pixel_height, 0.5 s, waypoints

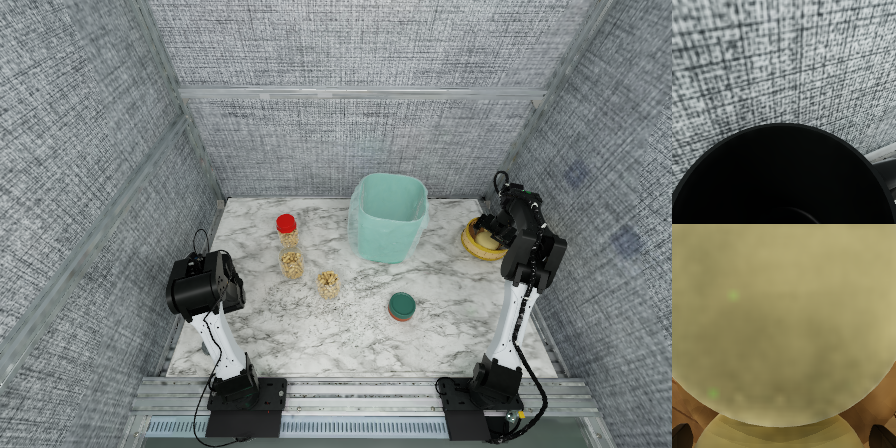R 562 822 607, 5 99 14, 72 6 -69, 89. L -472 810 463, -88 25 41, 42 2 91, 93. Camera 876, 0 77 64, 100 0 0

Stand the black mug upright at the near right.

R488240053500499499457 L195272066500500500462
